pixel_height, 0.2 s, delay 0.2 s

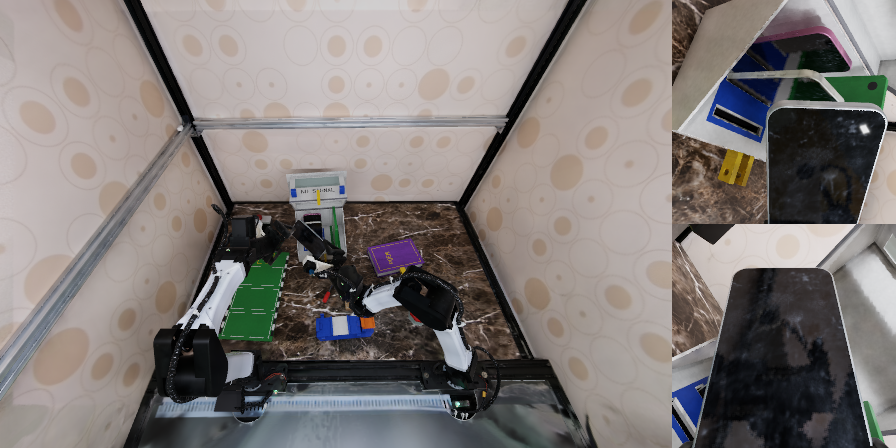R -52 728 494, -50 -2 86, 55 -78 30, 71. L -170 673 497, 46 59 67, 53 -78 33, 95. Camera 887, 0 76 64, 100 0 0

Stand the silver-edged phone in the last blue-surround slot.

R320251158501497500489 L286236227504500499500
